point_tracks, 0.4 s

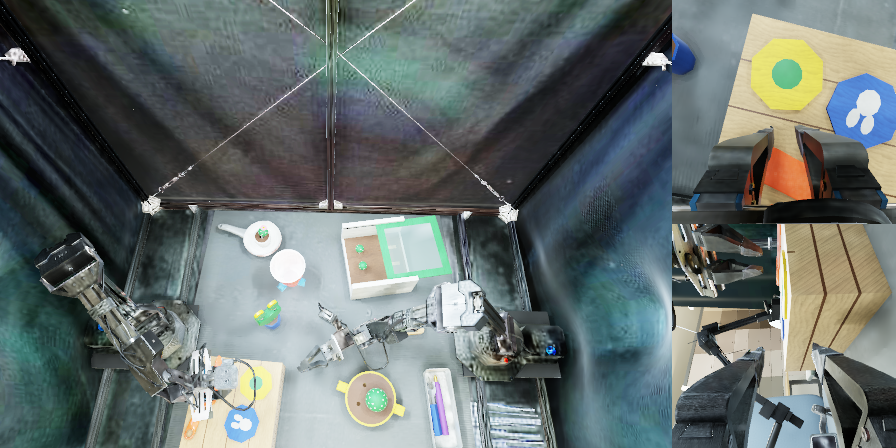R -89 376 1068, -90 40 -16, 3 42 91, 35. L -270 398 1018, 43 35 83, 15 88 -45, 18. Camera 1220, 2 -43 -90
0: (343.2, 347.7, 1.087)
1: (300.7, 367.4, 1.043)
2: (302.8, 369.4, 1.093)
10: (192.3, 383.3, 0.918)
11: (227.4, 392.6, 1.009)
12: (226.8, 376.5, 1.026)

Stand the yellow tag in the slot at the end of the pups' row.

0: (343.2, 347.7, 1.087)
1: (300.6, 367.4, 1.042)
2: (302.8, 369.4, 1.093)
10: (194.6, 385.6, 0.918)
11: (229.7, 393.8, 1.011)
12: (229.3, 377.9, 1.027)
